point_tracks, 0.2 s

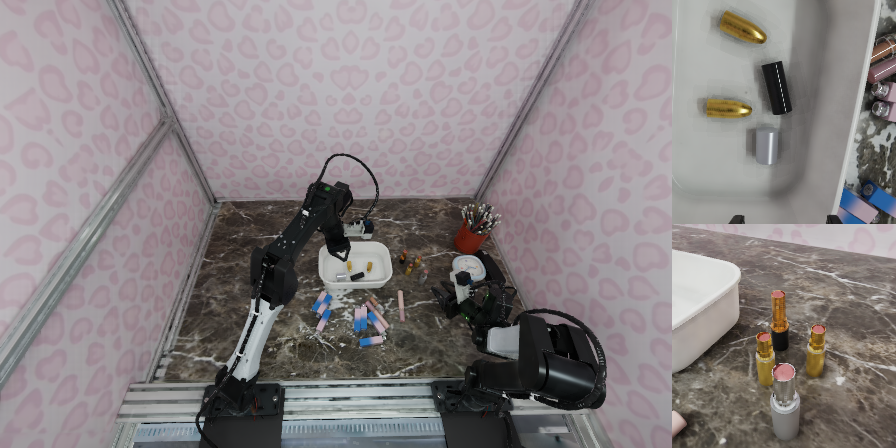R 329 201 886, -49 -40 78, 86 -37 35, 38. L 21 94 880, 27 72 64, 17 62 -77, 37. Camera 883, 1 -63 -77
0: (471.9, 311.7, 0.793)
1: (432.6, 291.4, 0.876)
2: (446.0, 283.2, 0.896)
10: (332.2, 226.6, 0.803)
11: (344.5, 260.2, 0.858)
12: (341.2, 247.7, 0.901)

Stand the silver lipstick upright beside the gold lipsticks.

0: (475.2, 310.6, 0.781)
1: (434.7, 289.7, 0.861)
2: (448.2, 281.0, 0.881)
10: (331.4, 226.1, 0.803)
11: (343.8, 259.8, 0.857)
12: (340.6, 247.1, 0.902)
